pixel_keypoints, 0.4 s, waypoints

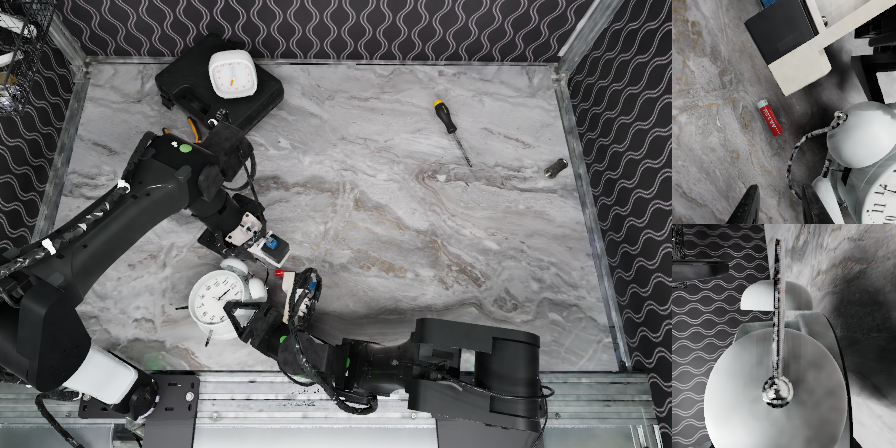R -166 152 747, -83 -36 42, 22 47 85, 54. L -138 45 755, 33 54 77, -55 78 -31, 29. Camera 852, 1 -37 -93

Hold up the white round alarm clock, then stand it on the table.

R459683498399629522407636476 L394464504425538506429497520
